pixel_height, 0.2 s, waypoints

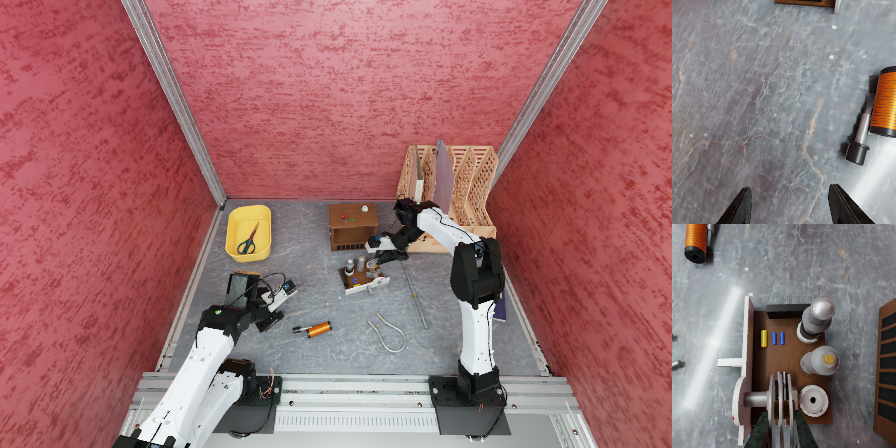R 153 791 488, -58 79 -19, -31 1 95, 15. L -167 776 321, 32 83 47, 58 22 -78, 53. Camera 891, 1 77 63, 100 -1 0

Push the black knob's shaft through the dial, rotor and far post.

R379260100500500500496 L283325076501543511493
